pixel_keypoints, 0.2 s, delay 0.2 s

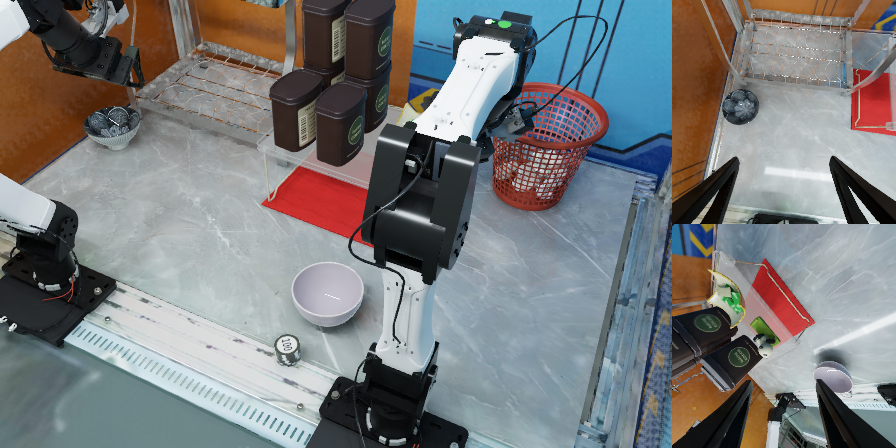R 152 -111 937, -25 35 90, 24 93 -29, 66. L -380 -254 1083, 20 22 95, 93 25 -26, 94. Camera 807, 0 -73 -68

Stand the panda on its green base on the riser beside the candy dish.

R637349464595371471631444475 L239228500307288501254271500
